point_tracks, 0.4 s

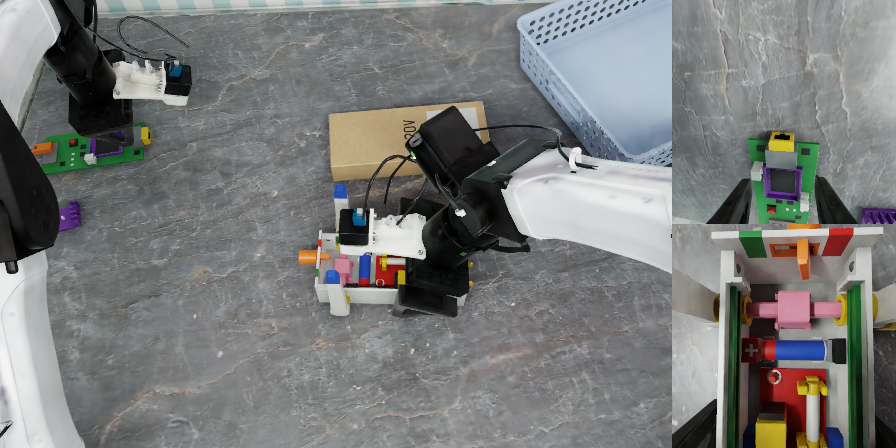R 78 61 750, -40 44 80, 5 -86 50, 86. L -286 -135 854, 8 38 92, 14 91 -39, 45. Camera 713, -9 -47 -88
0: (459.4, 231.6, 0.654)
1: (402.6, 317.7, 0.724)
2: (402.6, 235.9, 0.777)
10: (83.2, 69.1, 0.744)
11: (123.0, 144.2, 0.842)
12: (122.5, 102.8, 0.867)

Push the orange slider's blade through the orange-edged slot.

0: (464.0, 220.2, 0.640)
1: (402.0, 305.8, 0.713)
2: (403.5, 221.0, 0.763)
10: (95.4, 71.7, 0.769)
11: (131.6, 149.0, 0.861)
12: (132.5, 109.7, 0.891)
